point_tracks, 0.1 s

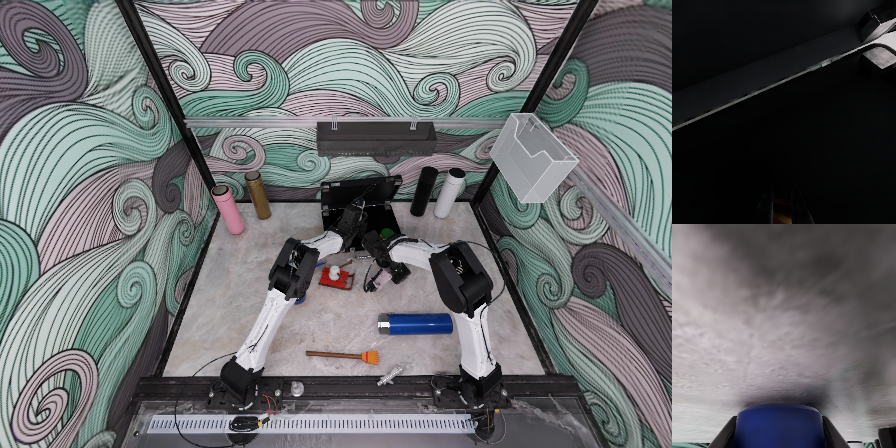R 229 175 976, 44 37 82, -50 -66 56, 46. L 90 -10 1110, 32 -26 91, 93 29 -24, 11. Camera 876, -1 -65 -76
0: (390.7, 264.3, 0.878)
1: (405.6, 279.7, 0.958)
2: (394.1, 265.8, 0.995)
10: (350.2, 229.6, 1.000)
11: (361.7, 222.6, 1.106)
12: (354.5, 220.4, 1.114)

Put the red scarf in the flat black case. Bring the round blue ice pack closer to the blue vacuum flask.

0: (390.6, 264.3, 0.878)
1: (404.7, 278.7, 0.960)
2: (394.8, 266.9, 0.992)
10: (350.4, 229.1, 0.998)
11: (360.7, 221.5, 1.105)
12: (356.1, 220.1, 1.110)
